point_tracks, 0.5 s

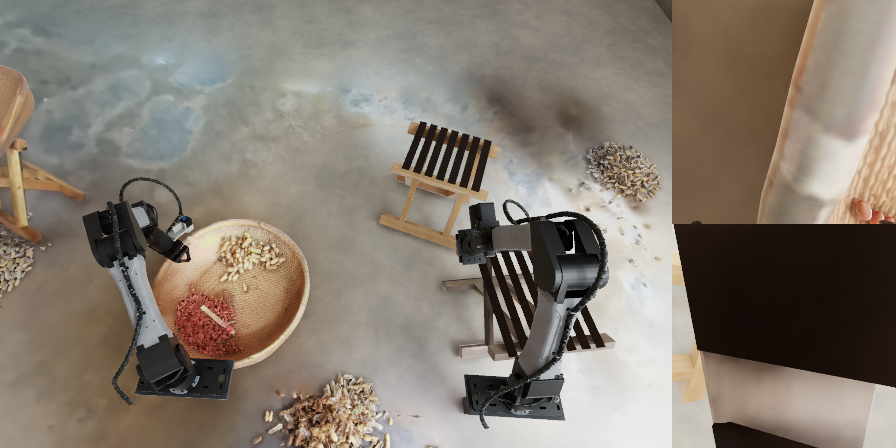R 383 80 1100, -3 19 98, 9 98 -18, 42. L -535 106 1224, 15 46 87, 87 36 -34, 75. Camera 1202, 1 -51 -86
0: (476.8, 244.8, 0.982)
1: (459.2, 240.0, 1.106)
2: (462.3, 260.0, 1.094)
10: (159.0, 240.0, 1.120)
11: (189.5, 260.3, 1.208)
12: (169.6, 249.6, 1.240)

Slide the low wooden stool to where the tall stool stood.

0: (460.5, 242.0, 0.958)
1: (442.1, 240.6, 1.077)
2: (443.4, 247.2, 1.076)
10: (159.0, 240.0, 1.119)
11: (189.5, 260.4, 1.208)
12: (169.6, 249.6, 1.240)
